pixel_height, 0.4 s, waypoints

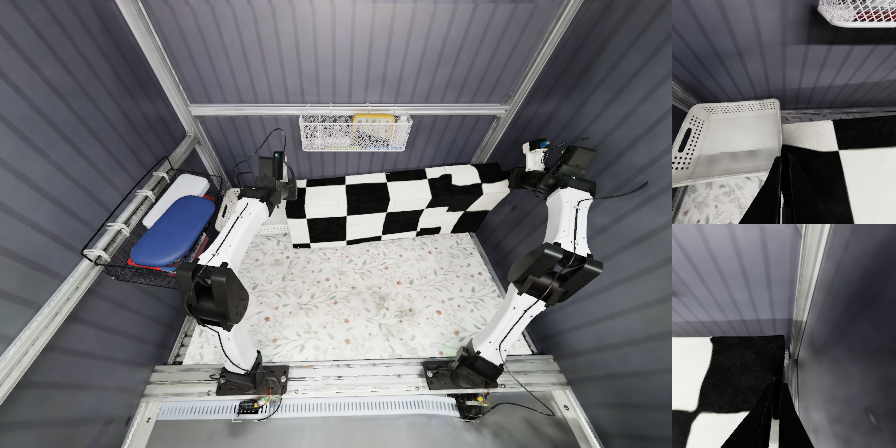R 604 472 612, -3 46 89, 100 -1 4, 9. L -178 511 588, 0 56 83, 100 1 -1, 10. Camera 795, 0 77 63, 100 0 0

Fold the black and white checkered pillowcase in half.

R510172327501503500497 L284175327516500499497
